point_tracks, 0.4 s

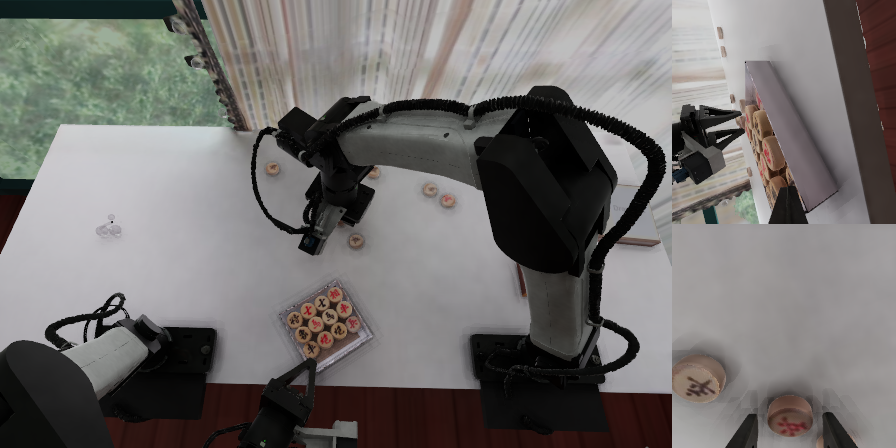R 9 -16 660, 2 41 91, -88 -42 21, 39. L -41 222 543, 43 -54 72, -21 71 67, 0. Camera 614, -1 -41 -91
0: (339.9, 182.8, 0.550)
1: (354.5, 222.2, 0.653)
2: (327.1, 209.3, 0.666)
10: (265.0, 444.0, 0.456)
11: (308.6, 369.8, 0.549)
12: (310.7, 364.1, 0.536)

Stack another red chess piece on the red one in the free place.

0: (339.9, 182.8, 0.550)
1: (349.6, 219.9, 0.656)
2: (331.9, 211.6, 0.664)
10: (264.9, 444.4, 0.456)
11: (307.6, 370.7, 0.551)
12: (309.7, 364.8, 0.538)
